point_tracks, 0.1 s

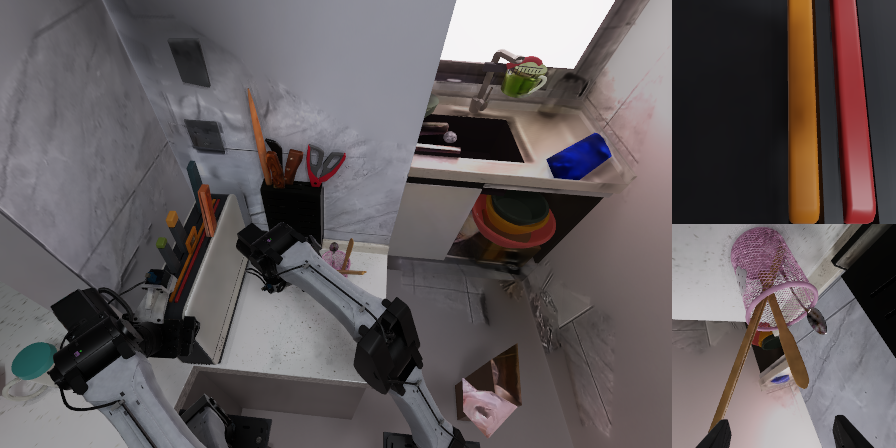R -30 89 758, 45 3 89, -45 -86 25, 63. L -320 203 636, 1 10 100, 100 5 -2, 80. Camera 851, 3 -62 -78
0: (295.1, 265.8, 0.651)
1: (331.3, 276.9, 0.748)
2: (316.0, 246.1, 0.769)
10: (137.8, 342.5, 0.516)
11: (200.6, 327.4, 0.635)
12: (150.8, 324.5, 0.637)

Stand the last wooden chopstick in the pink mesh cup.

0: (293.4, 267.1, 0.635)
1: (329.2, 278.1, 0.734)
2: (313.6, 246.1, 0.753)
10: (136.7, 340.5, 0.519)
11: (188.2, 320.7, 0.640)
12: (159.0, 317.1, 0.639)
